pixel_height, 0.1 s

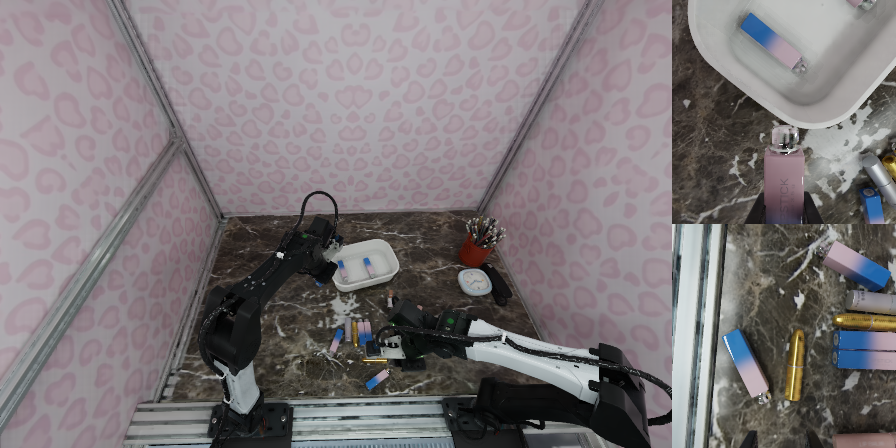R 146 788 215, -36 93 2, -9 -6 99, 28. L -41 756 446, 20 96 20, 80 -4 -59, 19. Camera 893, 0 75 66, 100 1 0

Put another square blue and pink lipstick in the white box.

R382371076506455507499 L333267128496444507494
